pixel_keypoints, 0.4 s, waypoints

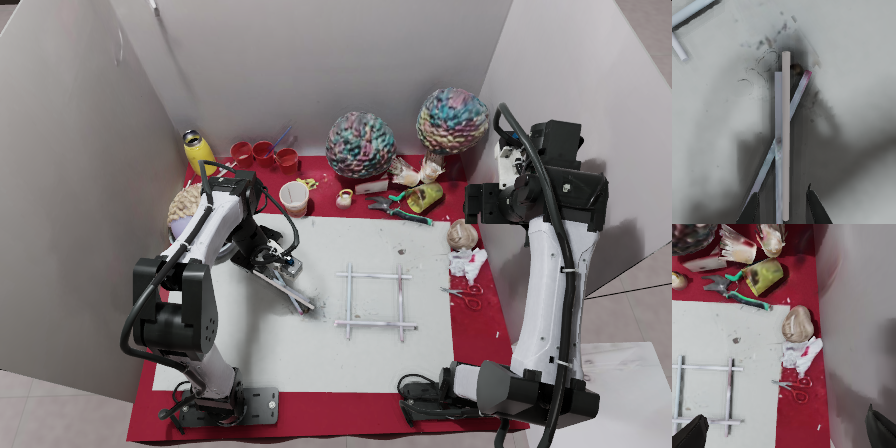R 279 -30 731, 1 1 100, 100 -1 -1, 92. L -137 101 903, 29 63 72, -55 72 -41, 25. Camera 931, -1 -49 -87

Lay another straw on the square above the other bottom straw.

R687468500623475500689474500 L448559486460613497470592494
